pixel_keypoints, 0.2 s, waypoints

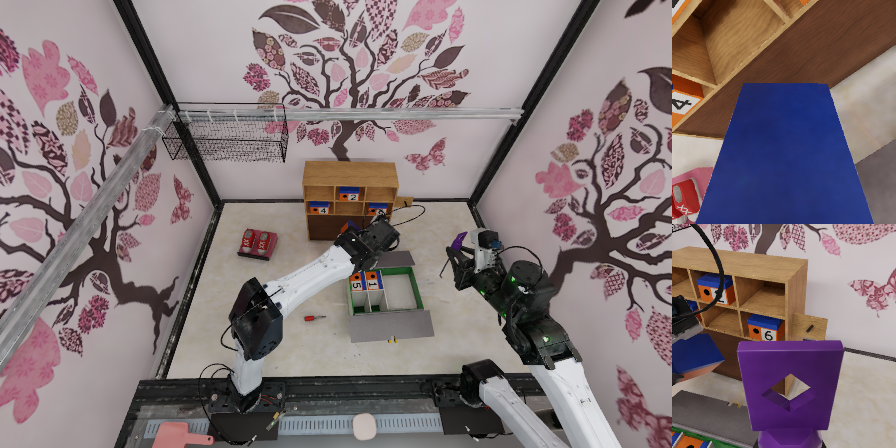R 291 64 668, -34 -57 75, 94 -27 22, 20. L 54 52 829, -10 -18 98, 74 65 19, 64. Camera 890, 1 -64 -77

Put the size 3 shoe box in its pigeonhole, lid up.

R654593500611541501623536499 L540536469544512462521498463
